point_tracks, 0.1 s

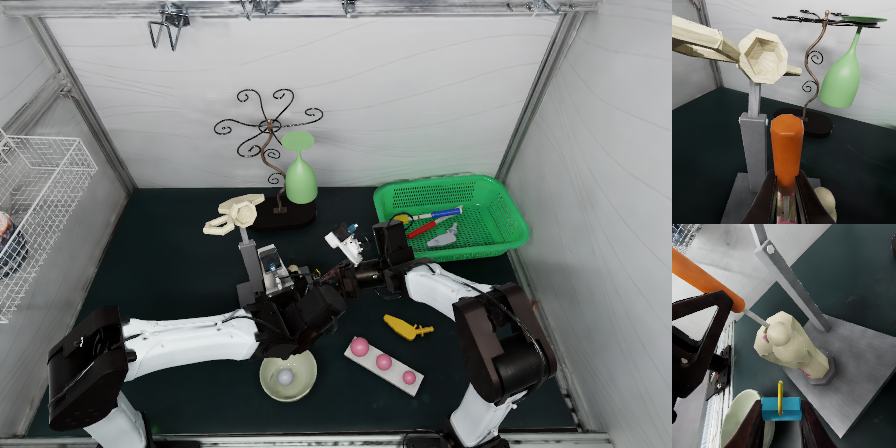R -32 127 842, -93 20 30, 27 -17 95, 27. L -128 90 799, -34 -60 72, 93 -32 17, 15. Camera 878, 0 -65 -76
0: (374.2, 273.6, 0.806)
1: (317.7, 286.0, 0.820)
2: (324.4, 279.2, 0.864)
10: (288.8, 312.2, 0.712)
11: (282.4, 264.8, 0.802)
12: (266.0, 270.7, 0.796)

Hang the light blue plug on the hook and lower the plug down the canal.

0: (374.2, 273.5, 0.806)
1: (319.7, 283.8, 0.832)
2: (322.5, 281.0, 0.851)
10: (288.0, 314.8, 0.718)
11: (280.4, 270.7, 0.811)
12: (271.1, 273.6, 0.808)
